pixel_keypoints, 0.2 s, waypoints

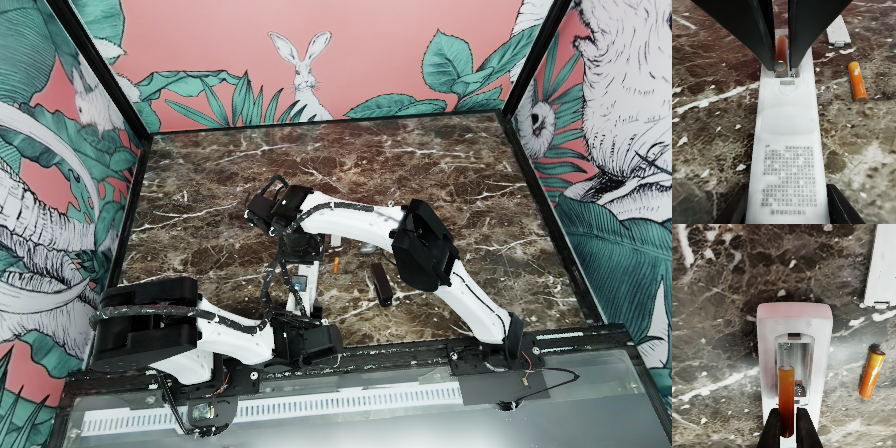R -73 85 892, 4 44 89, 100 4 -7, 9. L -74 184 875, 7 -37 92, 100 6 -5, 48. Camera 853, -2 -52 -85

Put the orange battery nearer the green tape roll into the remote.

R463525507466554506474555507 L460667500474618501463616499
